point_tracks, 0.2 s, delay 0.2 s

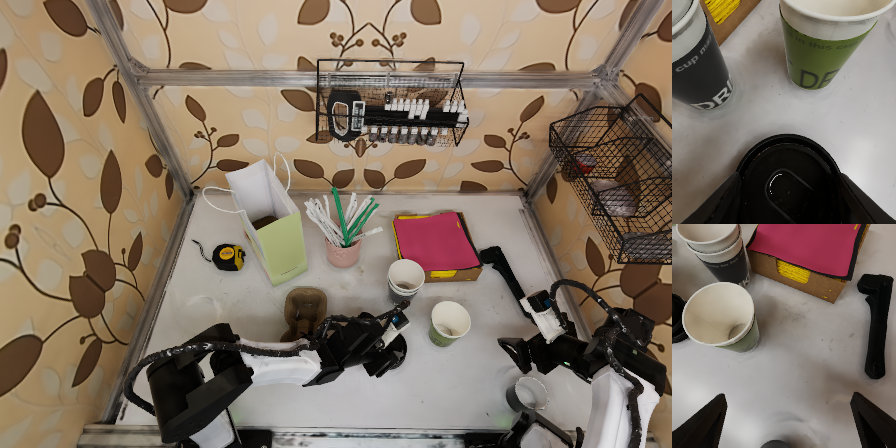R 391 229 751, -35 -6 93, 88 -37 30, 94. L 123 279 829, 65 13 75, 49 67 -55, 68. Camera 887, 0 -62 -78
0: (576.1, 355.1, 0.639)
1: (500.7, 344.7, 0.734)
2: (539.2, 319.7, 0.768)
10: (357.5, 349.8, 0.740)
11: (399.6, 359.7, 0.805)
12: (378.0, 327.4, 0.853)

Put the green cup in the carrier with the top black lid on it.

0: (576.1, 355.2, 0.639)
1: (500.6, 344.8, 0.734)
2: (539.3, 319.7, 0.768)
10: (384.1, 332.8, 0.649)
11: (428.5, 341.4, 0.719)
12: (401.0, 308.3, 0.764)
